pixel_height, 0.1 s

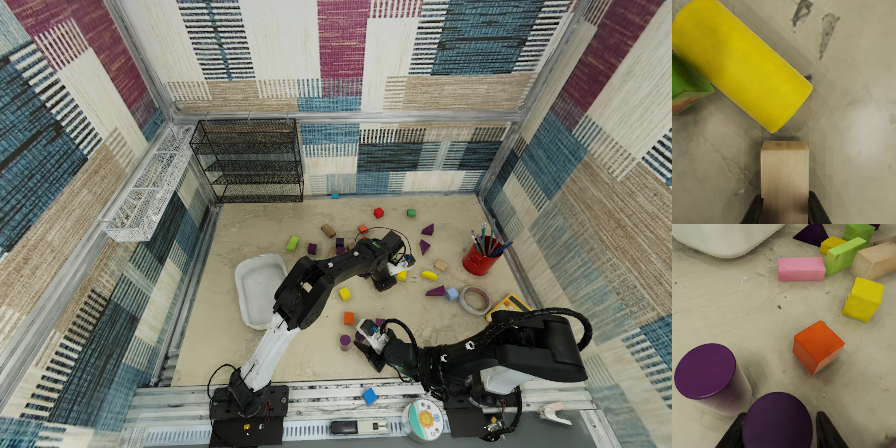R 70 852 265, -67 51 55, 63 -2 78, 41. L 161 872 453, 31 95 11, 34 -1 -94, 24. Camera 889, -1 78 63, 100 1 0

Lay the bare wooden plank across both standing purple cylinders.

R361337045501500504501 L385282021500501500476
